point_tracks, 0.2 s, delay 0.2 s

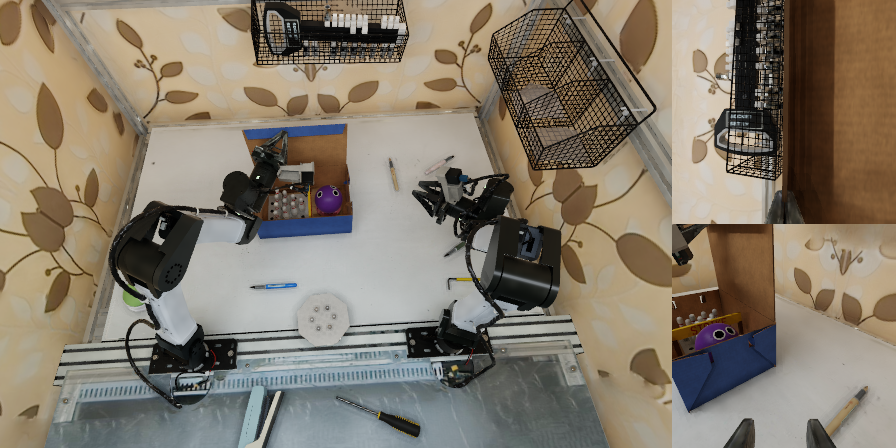R 214 -88 891, -81 -45 37, 58 -72 38, 30. L -126 -211 837, 39 -90 17, -2 17 98, 2. Camera 889, -1 -48 -88
0: (464.4, 209.9, 0.846)
1: (415.0, 196.2, 0.881)
2: (424.5, 182.7, 0.901)
10: (261.8, 180.0, 0.817)
11: (283.9, 137.7, 0.848)
12: (282.7, 133.8, 0.826)

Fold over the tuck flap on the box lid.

0: (464.3, 210.0, 0.846)
1: (414.9, 196.3, 0.881)
2: (424.5, 182.7, 0.901)
10: (262.9, 183.9, 0.823)
11: (285.6, 141.2, 0.848)
12: (284.6, 138.1, 0.828)
